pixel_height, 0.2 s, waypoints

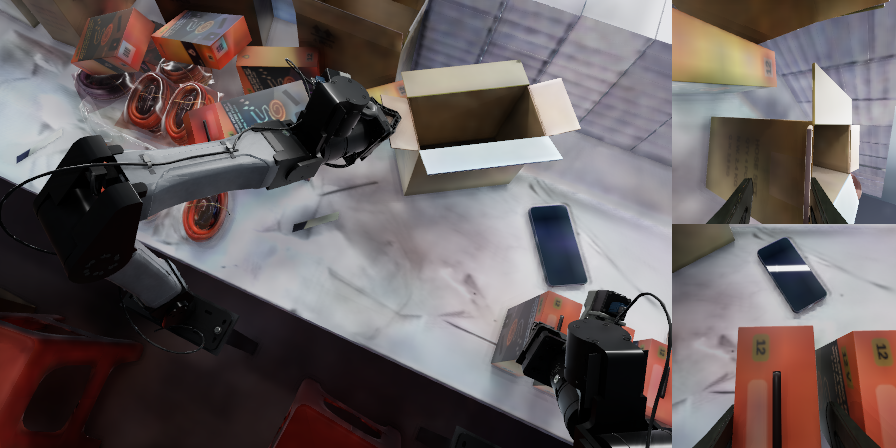R 323 646 69, 26 79 56, 90 0 -43, 62. L 89 630 427, 66 51 55, 54 -83 12, 40. Camera 805, 0 93 36, 100 0 0

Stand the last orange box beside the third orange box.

R558338159500501499498 L395121194502505493510
